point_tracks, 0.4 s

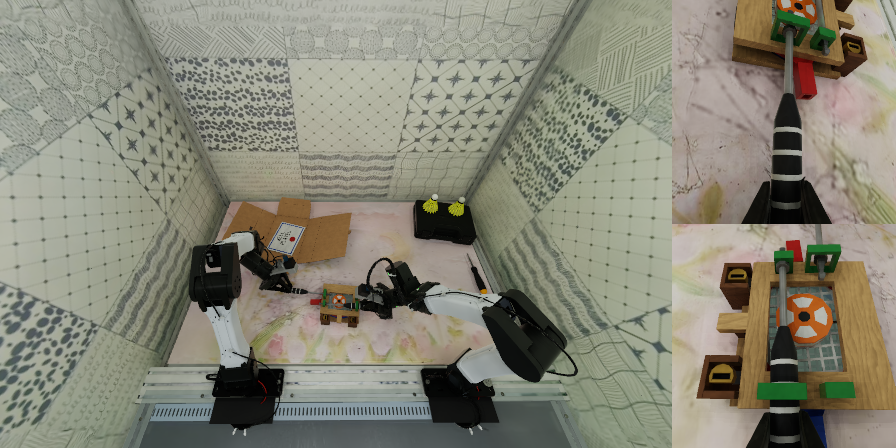R 95 278 821, -74 39 55, 6 -77 64, 18. L -169 228 859, 70 65 31, -12 53 -84, 19. Camera 859, 0 -63 -77
0: (394.8, 297.9, 0.755)
1: (364.1, 311.4, 0.809)
2: (364.0, 300.5, 0.833)
10: (261.8, 268.3, 0.822)
11: (286.9, 292.5, 0.843)
12: (290.0, 284.3, 0.875)

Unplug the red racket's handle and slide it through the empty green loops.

0: (397.1, 302.1, 0.763)
1: (368.4, 314.3, 0.826)
2: (368.4, 308.1, 0.840)
10: (265.8, 269.1, 0.822)
11: (291.6, 291.6, 0.848)
12: (293.5, 286.1, 0.870)
